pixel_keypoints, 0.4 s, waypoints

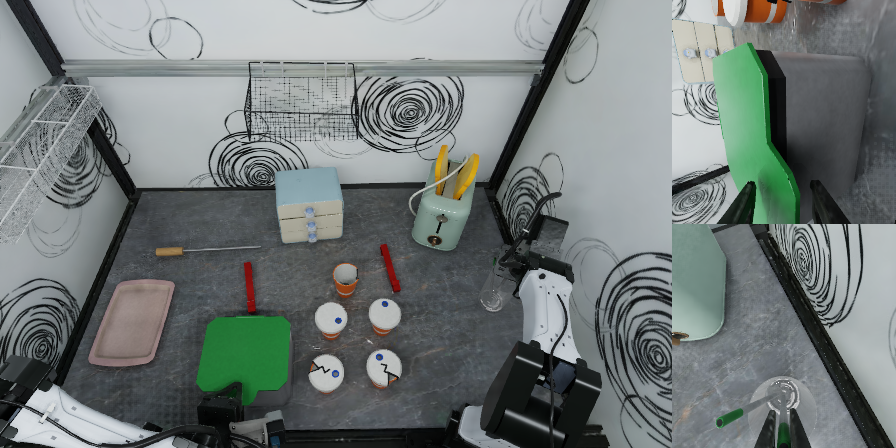R 404 92 870, 26 5 97, 91 33 -26, 7. L -187 325 730, 13 -28 95, -2 96 28, 38. Camera 895, 1 -63 -77

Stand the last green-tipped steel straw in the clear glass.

R685575513670565510679570512 L375833500406773499403738501
